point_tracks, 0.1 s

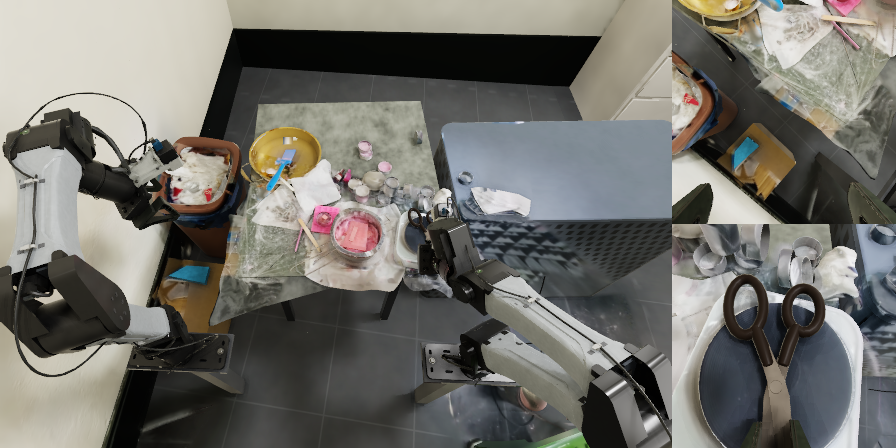R 219 53 849, -3 -21 98, 100 -5 2, 17. L -340 -45 738, 40 21 89, 59 68 -42, 84. Camera 821, 0 -52 -86
0: (449.0, 263.9, 0.732)
1: (423.9, 247.7, 0.849)
2: (440.0, 246.8, 0.850)
10: (107.2, 182.7, 0.630)
11: (175.2, 219.2, 0.715)
12: (154.4, 184.6, 0.760)

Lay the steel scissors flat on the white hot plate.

0: (449.0, 263.9, 0.732)
1: (420.2, 247.9, 0.849)
2: (443.6, 246.6, 0.850)
10: (107.2, 182.8, 0.630)
11: (175.3, 219.2, 0.715)
12: (154.4, 184.6, 0.760)
